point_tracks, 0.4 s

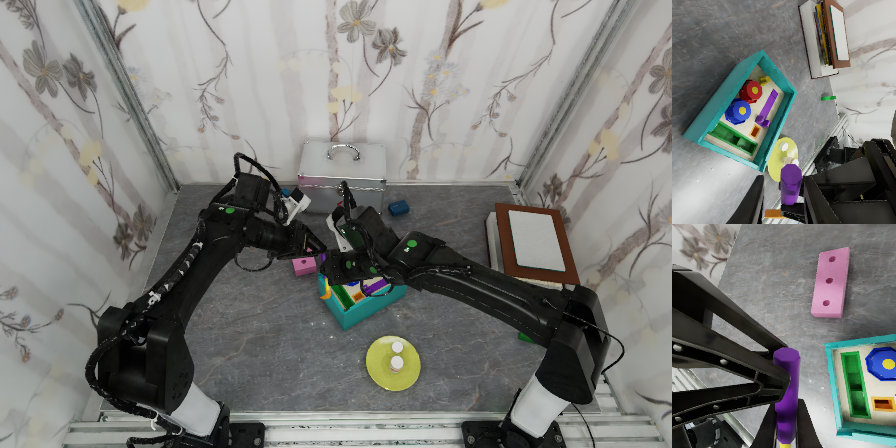R -18 94 777, -58 18 79, 80 -2 59, 14. L -41 55 783, 78 27 57, 62 -19 -76, 29. Camera 881, 0 -63 -78
0: (363.9, 263.0, 0.681)
1: (320.5, 269.3, 0.766)
2: (333.9, 267.9, 0.787)
10: (266.5, 236.0, 0.715)
11: (323.6, 248.3, 0.764)
12: (310.2, 251.6, 0.802)

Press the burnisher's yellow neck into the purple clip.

0: (367.2, 259.6, 0.692)
1: (330.2, 267.4, 0.786)
2: (338.2, 268.3, 0.796)
10: (247.1, 230.2, 0.690)
11: (307.8, 242.5, 0.738)
12: (294.9, 245.8, 0.777)
